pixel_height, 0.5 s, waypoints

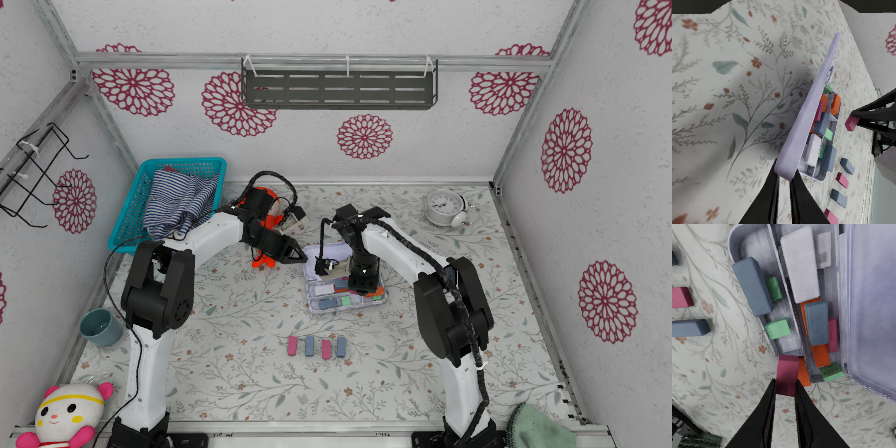R 68 808 447, 2 100 -3, 15 3 99, 20. L -87 813 541, 72 69 1, 54 -55 -64, 11. Camera 875, 0 78 63, 100 0 0

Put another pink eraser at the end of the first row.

R362311089503590499488 L302258062500500500495
